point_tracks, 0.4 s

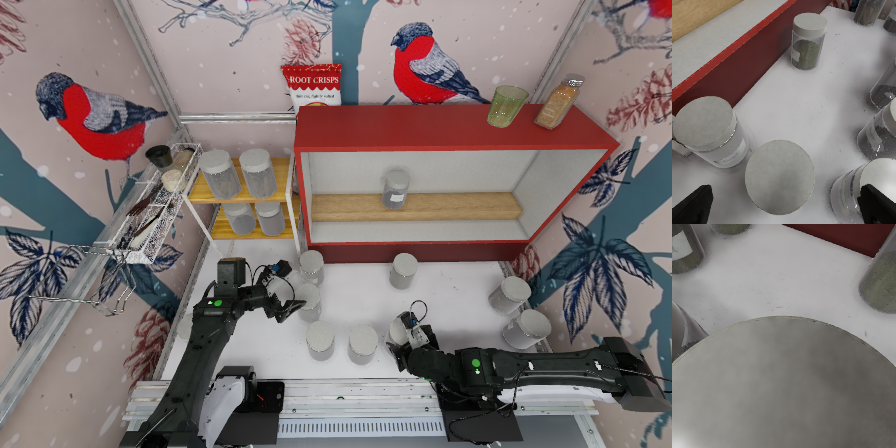R 182 316 769, -40 -11 91, 85 -41 33, 80. L -115 179 752, 74 0 67, 51 65 -56, 92. Camera 883, 0 -65 -76
0: (432.1, 361.3, 0.660)
1: (387.1, 347.0, 0.753)
2: (414.8, 327.6, 0.786)
10: (252.5, 297.3, 0.672)
11: (303.1, 306.1, 0.721)
12: (285.6, 274.0, 0.784)

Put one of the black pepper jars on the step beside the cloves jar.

0: (432.5, 360.6, 0.659)
1: (388.2, 344.8, 0.752)
2: (414.4, 327.1, 0.783)
10: (252.5, 297.3, 0.672)
11: (303.1, 306.1, 0.720)
12: (285.6, 274.0, 0.784)
